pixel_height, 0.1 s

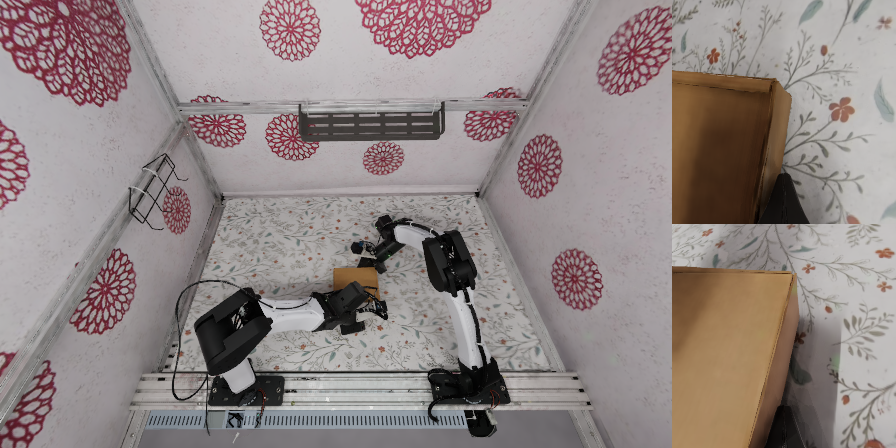R 61 878 494, -72 63 -29, -24 16 96, 0. L 59 868 327, 45 85 27, 16 22 -96, 0. Camera 891, -2 78 63, 100 2 0

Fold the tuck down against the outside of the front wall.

R358271014 L358317019499499503500
